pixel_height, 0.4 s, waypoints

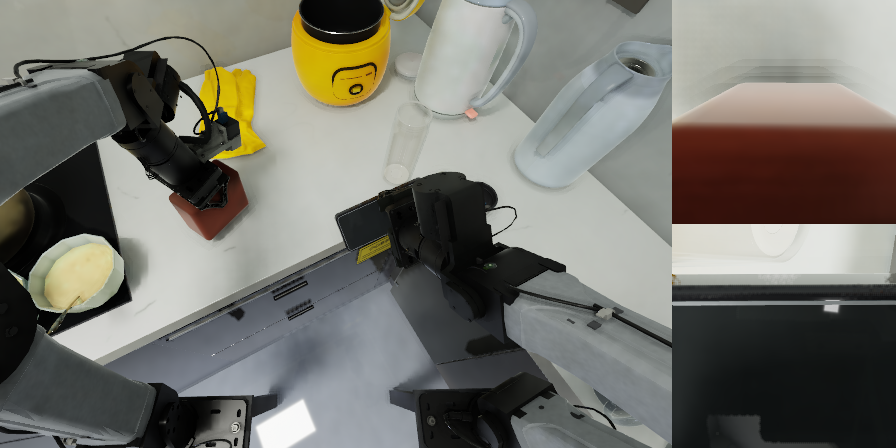R 96 460 256, -27 65 71, 32 75 -58, 73. L -221 463 299, 11 99 12, 82 -2 -57, 60. Camera 549, 1 89 46, 100 -1 0

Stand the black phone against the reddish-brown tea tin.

R356204108519494502487 L206187107508526495486
